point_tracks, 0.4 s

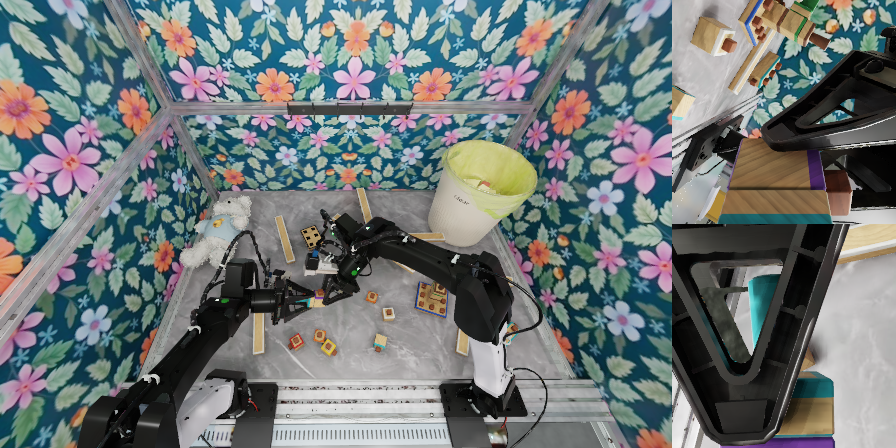R -28 194 668, -60 77 21, -21 -41 88, 31. L -71 196 649, 95 7 31, 20 -90 -40, 36. Camera 799, 0 -62 -78
0: (353.5, 263.6, 0.642)
1: (327.4, 303.5, 0.645)
2: (324.0, 290.7, 0.690)
10: (260.3, 301.0, 0.612)
11: (310.4, 291.3, 0.638)
12: (307.0, 308.2, 0.660)

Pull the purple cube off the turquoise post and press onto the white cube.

0: (353.5, 264.1, 0.641)
1: (326.9, 300.2, 0.659)
2: (325.5, 295.1, 0.676)
10: (259.5, 299.7, 0.613)
11: (309.6, 290.3, 0.639)
12: (306.3, 306.8, 0.661)
